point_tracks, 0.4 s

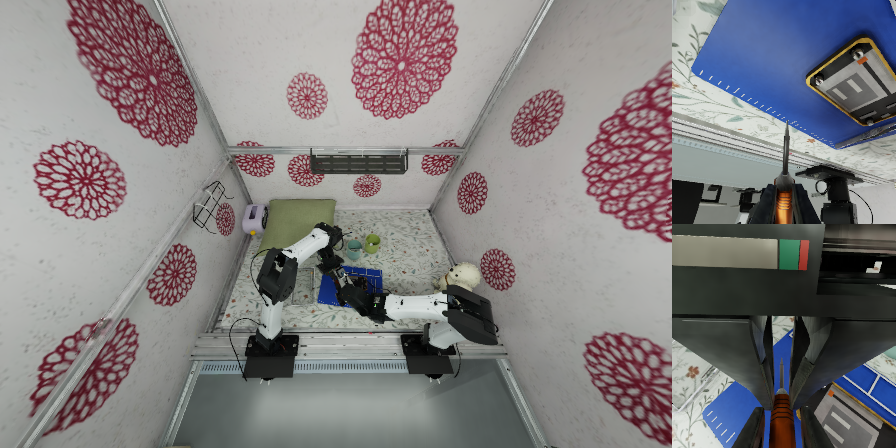R 11 252 800, -48 -19 85, 82 -44 37, 25. L -2 238 811, 27 89 38, 82 -41 40, 13. Camera 887, 1 -66 -75
0: (354.5, 297.9, 0.698)
1: (334.2, 286.0, 0.792)
2: (342.7, 280.2, 0.808)
10: (327.8, 256.4, 0.765)
11: (338.7, 277.2, 0.817)
12: (332.5, 281.3, 0.804)

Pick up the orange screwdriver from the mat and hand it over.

0: (354.6, 298.1, 0.697)
1: (332.6, 287.2, 0.788)
2: (344.1, 279.6, 0.810)
10: (328.0, 256.4, 0.766)
11: (337.8, 278.0, 0.815)
12: (334.0, 280.4, 0.807)
